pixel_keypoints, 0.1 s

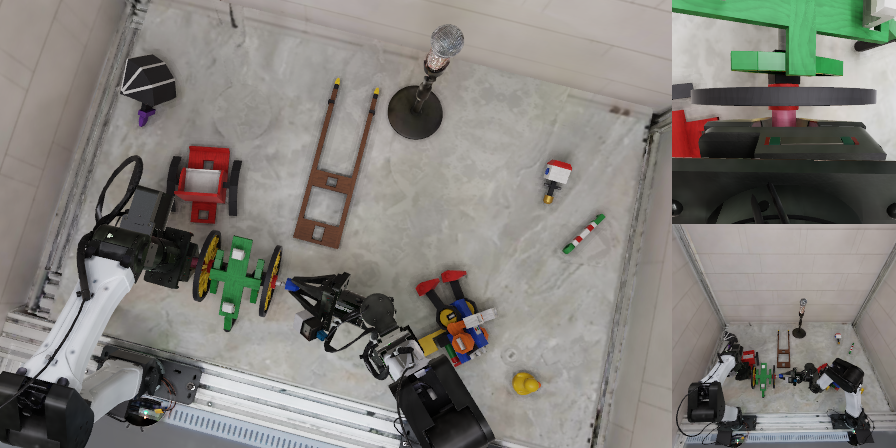R -74 119 1053, -91 -34 23, -20 86 46, 21. L -272 72 1049, 26 17 95, -23 97 -11, 20. Camera 1139, 0 -13 -99

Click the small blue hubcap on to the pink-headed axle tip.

R518629502462583506460603500 L323546500356567501360547499
